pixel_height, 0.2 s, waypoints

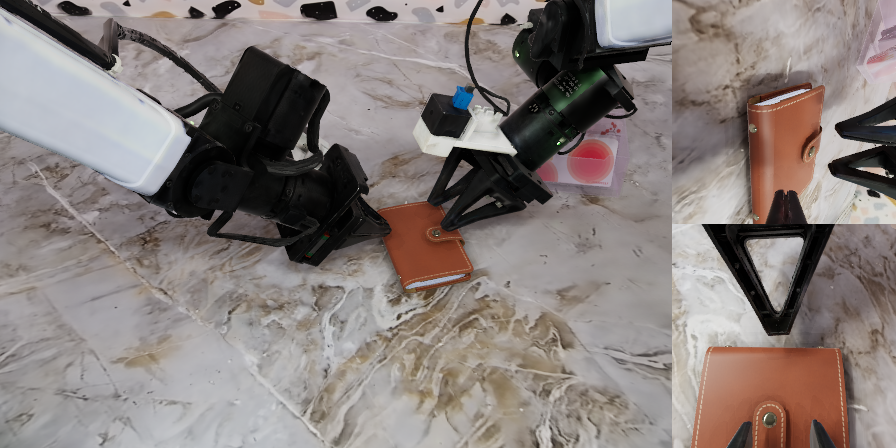R 112 465 440, -68 71 -20, -26 1 96, 32. L 39 468 417, 71 66 24, 62 -75 22, 0. Camera 517, -1 74 67, 100 1 0

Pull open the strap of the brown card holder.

R446222039500501500501 L378226049500500500500
